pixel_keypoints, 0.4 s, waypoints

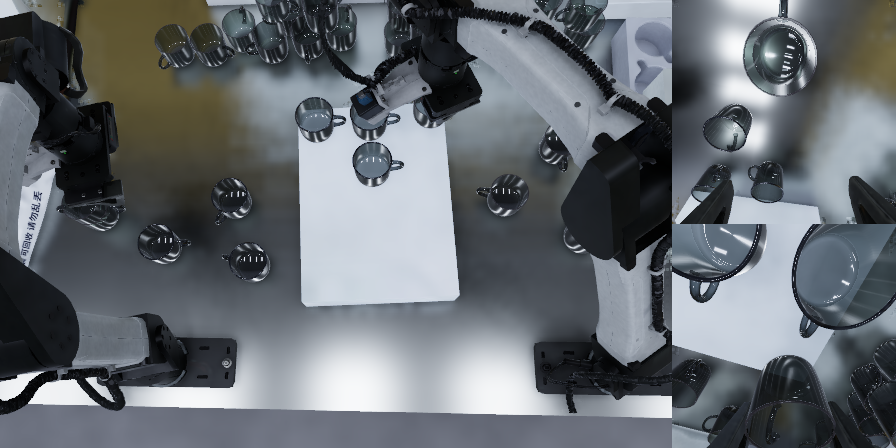R 133 -168 789, 6 23 97, -39 -89 24, 52. L -301 -70 782, 9 29 95, -21 -93 31, 82. Camera 851, -7 -25 -96

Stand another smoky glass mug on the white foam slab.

R598261529599354525581300523 L179406523226401519238505524
